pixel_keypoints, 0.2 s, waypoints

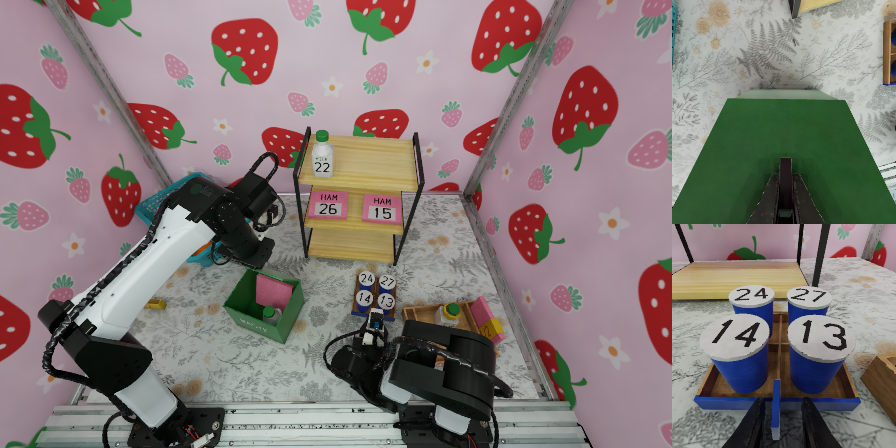R 106 264 774, 17 -56 81, 99 11 -12, 26. L -178 89 643, 6 50 86, 93 28 -22, 9. Camera 791, 0 -63 -77

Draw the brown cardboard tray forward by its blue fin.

R539721457533653466553658459 L405522500427560501419556499
